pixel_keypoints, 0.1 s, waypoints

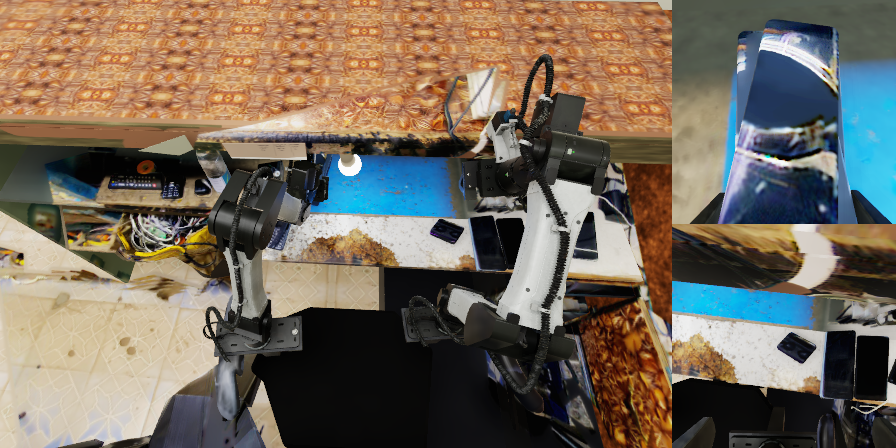R 295 -82 675, -3 -1 100, 100 -7 3, 94. L -73 -133 1038, 11 -44 89, 99 10 -7, 71. Camera 875, -1 -47 -88

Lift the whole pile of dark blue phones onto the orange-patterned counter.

R685426500 L468455500484436502467433499
